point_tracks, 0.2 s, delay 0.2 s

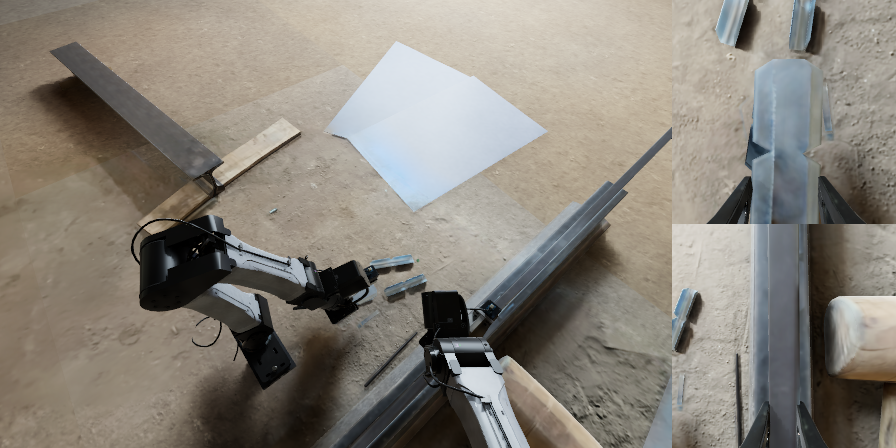R 244 252 693, 41 25 88, 63 62 -47, 19. L 21 194 859, 30 29 91, 49 77 -40, 48. Camera 902, 0 -57 -82
0: (449.1, 352.6, 0.588)
1: (448.6, 340.3, 0.702)
2: (464.1, 355.6, 0.683)
10: (329.2, 296.5, 0.750)
11: (351.3, 312.7, 0.845)
12: (337.7, 289.4, 0.873)

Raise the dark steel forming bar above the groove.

0: (451.6, 350.3, 0.491)
1: (461.0, 334.1, 0.598)
2: (470.3, 343.1, 0.589)
10: (330.8, 293.9, 0.743)
11: (353.6, 308.0, 0.840)
12: (340.5, 286.6, 0.865)
